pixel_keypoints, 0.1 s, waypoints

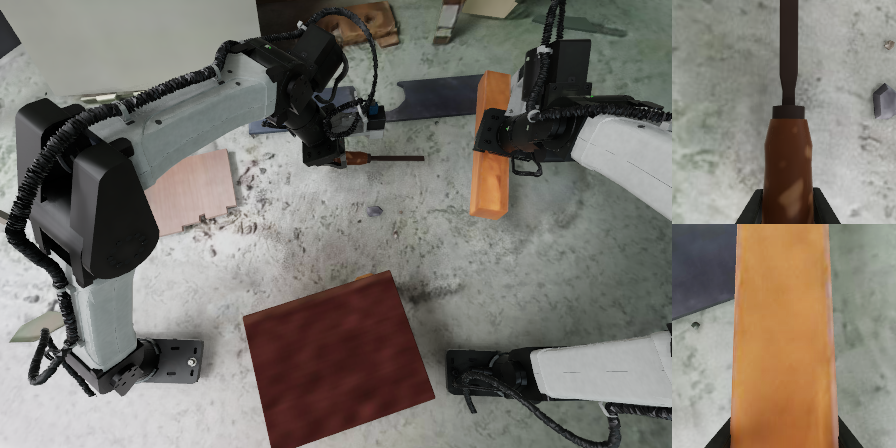R 294 -160 578, 10 -20 97, 97 23 -5, 49. L 9 -128 595, 45 29 84, 6 93 -36, 28. Camera 597, -1 -27 -96

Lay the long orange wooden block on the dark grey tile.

R648300515630310503643318503 L462307470501358492497345473
